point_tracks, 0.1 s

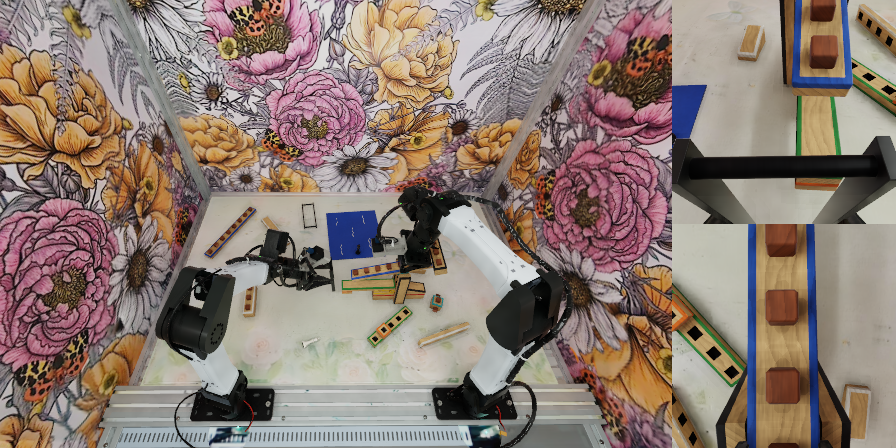R 183 111 800, -20 63 75, -1 -77 64, 31. L -23 148 867, 91 20 37, 8 78 -62, 47. Camera 866, 1 -64 -77
0: (421.6, 238.9, 0.710)
1: (404.4, 272.9, 0.784)
2: (401.5, 256.8, 0.817)
10: (288.9, 268.1, 0.823)
11: (328.8, 284.1, 0.846)
12: (327.4, 264.1, 0.887)

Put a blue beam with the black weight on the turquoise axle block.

0: (419.4, 238.3, 0.716)
1: (402.0, 267.3, 0.800)
2: (400.8, 261.0, 0.812)
10: (289.8, 271.0, 0.822)
11: (329.9, 281.2, 0.850)
12: (329.8, 274.5, 0.865)
